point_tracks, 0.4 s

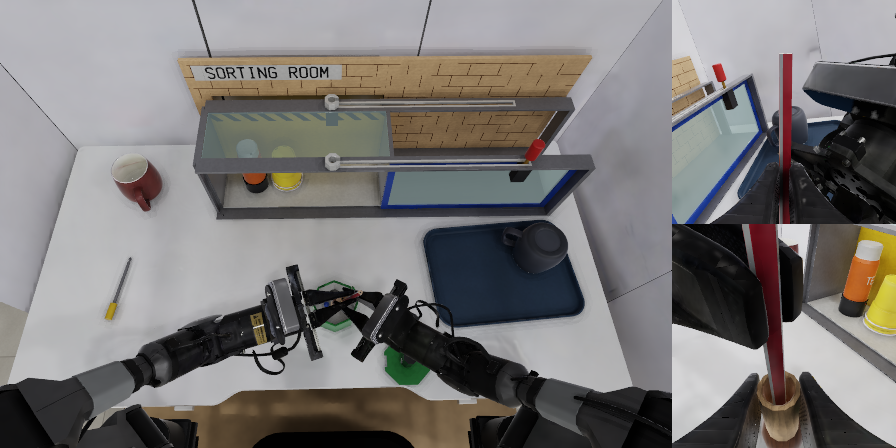R 17 130 736, -80 -37 48, 55 -78 30, 20. L 17 116 670, 95 -25 20, 29 94 -20, 6. Camera 868, 1 -45 -89
0: (406.8, 334.5, 0.678)
1: (339.5, 309.6, 0.730)
2: (351.9, 290.3, 0.742)
10: (271.6, 321.2, 0.646)
11: (349.1, 306.3, 0.667)
12: (344.2, 290.4, 0.672)

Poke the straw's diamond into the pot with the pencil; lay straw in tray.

0: (406.7, 334.6, 0.678)
1: (341.2, 306.5, 0.731)
2: (350.0, 293.0, 0.739)
10: (271.4, 321.3, 0.660)
11: (346.5, 304.4, 0.683)
12: (342.8, 292.3, 0.686)
